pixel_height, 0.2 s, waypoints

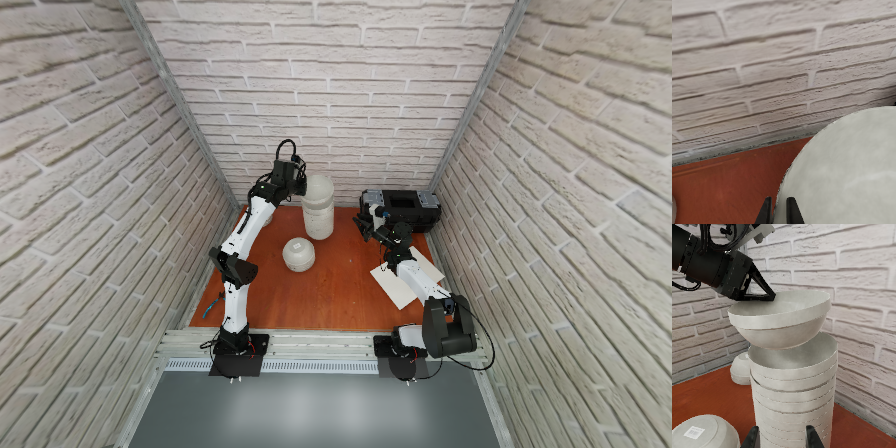R 90 557 496, -76 -9 65, 65 2 76, 23. L -147 521 663, 19 49 85, 98 2 -22, 7. Camera 877, 1 77 64, 100 -1 0

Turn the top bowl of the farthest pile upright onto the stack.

R357218320500500500501 L302186325502498502493
